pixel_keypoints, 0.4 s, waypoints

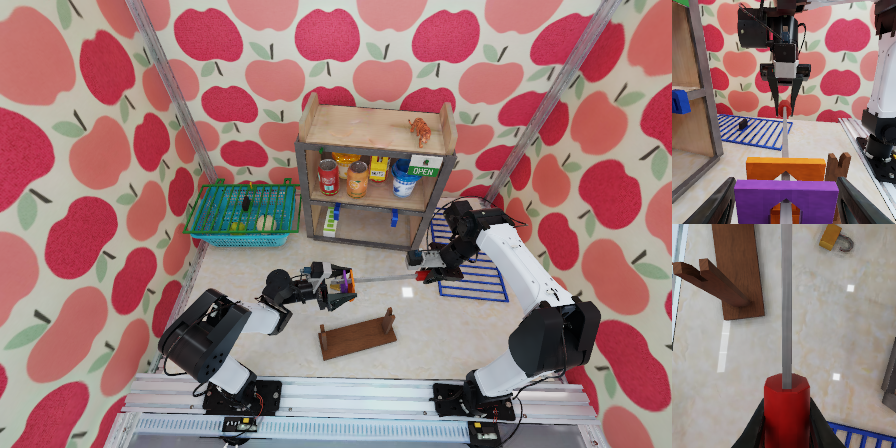R 249 145 764, -41 61 68, -13 -78 62, 27. L 36 156 733, 99 -16 1, 13 78 -61, 69. Camera 867, 0 -62 -78

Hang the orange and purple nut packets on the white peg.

R619543500590582511588573489 L469598499516609502512567496
